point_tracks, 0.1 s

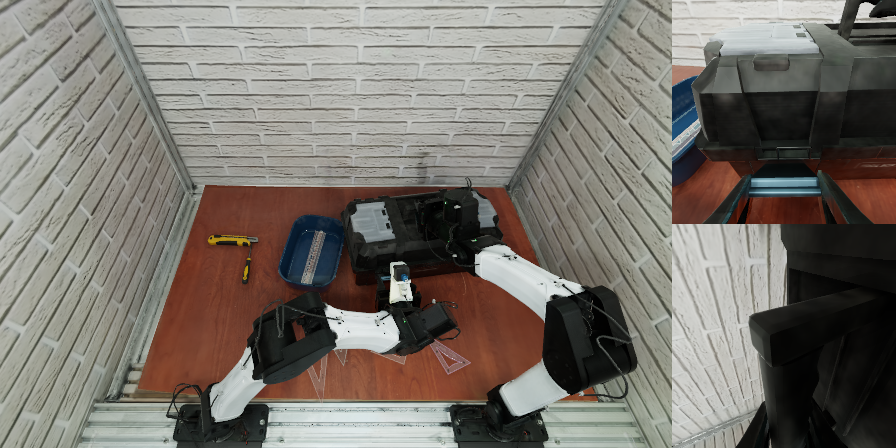R 219 -43 882, -27 -41 87, 6 89 44, 23. L 136 144 855, -14 -57 81, 99 -10 9, 48. Camera 878, 0 -62 -78
0: (444.2, 226.6, 0.778)
1: (419.4, 200.0, 0.873)
2: (418.7, 214.8, 0.892)
10: (403.4, 318.2, 0.758)
11: (402.3, 279.0, 0.858)
12: (376.3, 282.1, 0.851)

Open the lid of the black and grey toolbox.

0: (443.9, 213.9, 0.771)
1: (418.4, 194.1, 0.873)
2: (418.1, 205.4, 0.885)
10: (403.5, 318.6, 0.759)
11: (401.8, 279.8, 0.859)
12: (377.4, 282.7, 0.854)
